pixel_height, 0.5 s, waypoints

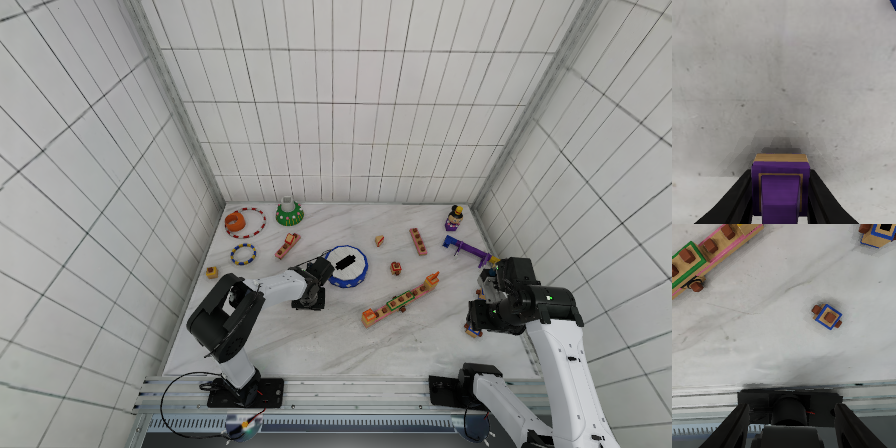R 376 693 262, 1 97 23, 100 1 -9, 55. L -85 873 390, -3 98 22, 100 3 -2, 31. Camera 893, 0 76 65, 100 0 0

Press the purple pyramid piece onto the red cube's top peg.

R481321200500500500501 L327302058504501496469
